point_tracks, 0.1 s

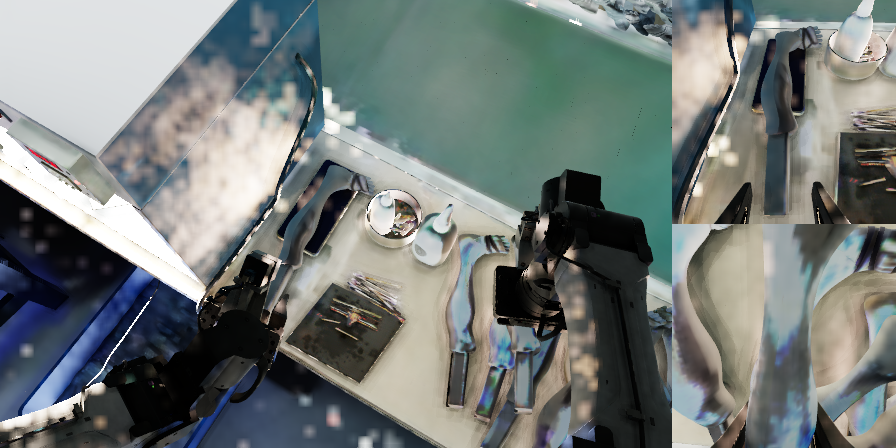R 246 125 706, 5 46 89, 99 11 -11, 39. L -93 97 717, 30 -44 85, 91 39 -12, 45. Camera 756, 0 -41 -91
0: (547.7, 285.5, 0.599)
1: (497.6, 314.6, 0.709)
2: (542.8, 320.5, 0.702)
10: (225.1, 353.0, 0.616)
11: (289.0, 305.5, 0.713)
12: (245.7, 285.6, 0.721)

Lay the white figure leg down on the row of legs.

0: (546.9, 286.7, 0.600)
1: (512.0, 317.3, 0.708)
2: (527.4, 319.3, 0.705)
10: (226.3, 350.8, 0.618)
11: (290.6, 303.5, 0.714)
12: (248.1, 283.8, 0.723)
